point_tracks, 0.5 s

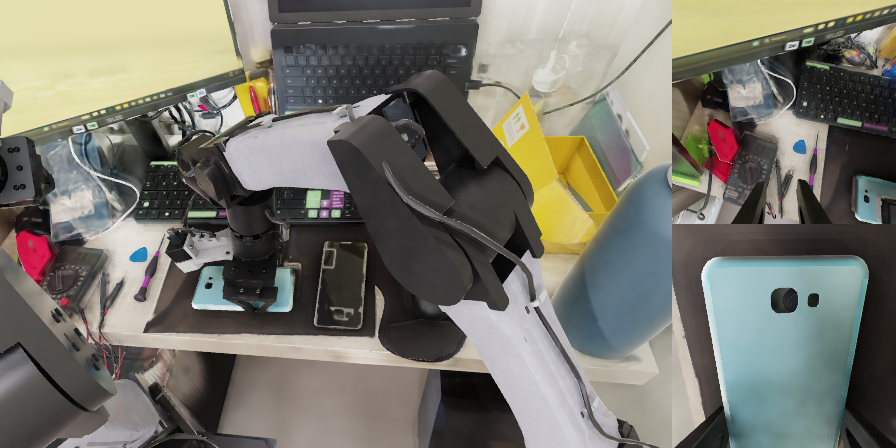R -112 90 637, -7 68 73, 4 -73 68, 76. L -362 -48 526, -5 2 100, 98 -16 6, 24. Camera 561, -5 -64 -77
0: (253.2, 230.8, 0.549)
1: (253.5, 314.7, 0.604)
2: (263.9, 259.6, 0.670)
10: (-47.3, 170.0, 0.406)
11: (53.4, 181.4, 0.527)
12: (15.7, 187.2, 0.525)

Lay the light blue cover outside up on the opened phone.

0: (252.1, 231.8, 0.548)
1: (251.9, 319.7, 0.599)
2: (263.5, 257.2, 0.673)
